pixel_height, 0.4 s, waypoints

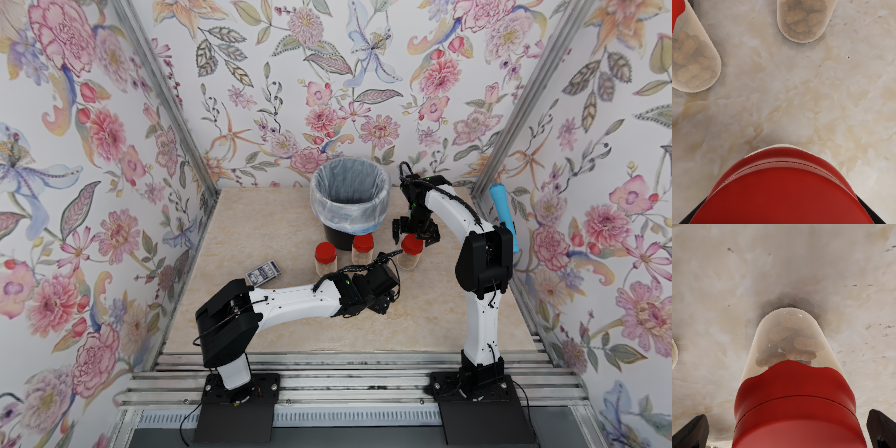R 245 750 536, 1 100 -1, 99 -1 -11, 94. L 109 753 367, 35 79 50, 85 -5 -52, 72. Camera 872, 0 77 63, 100 0 0

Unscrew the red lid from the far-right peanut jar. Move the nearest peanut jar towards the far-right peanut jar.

R412241128501500501501 L371293102499497506480
